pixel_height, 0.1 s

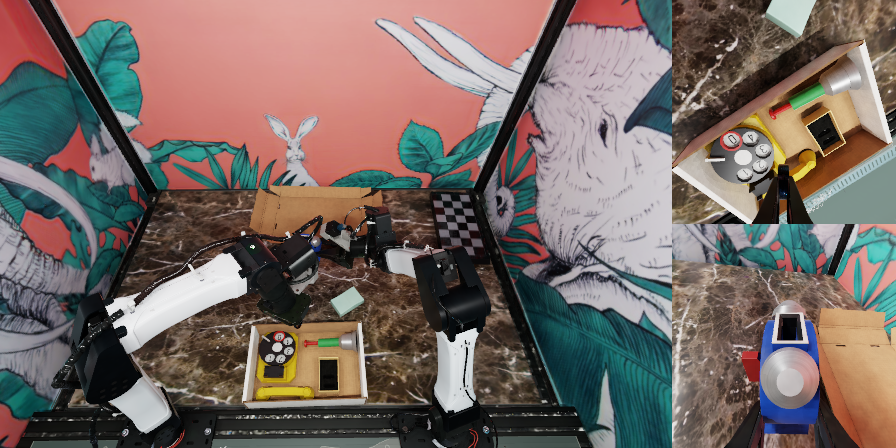R -38 755 542, -93 32 21, 16 -17 97, 32. L -84 721 319, 23 97 -2, 86 -21 -47, 8. Camera 870, 0 77 64, 100 0 0

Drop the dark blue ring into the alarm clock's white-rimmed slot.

R321248114500500500478 L288311170493473495496
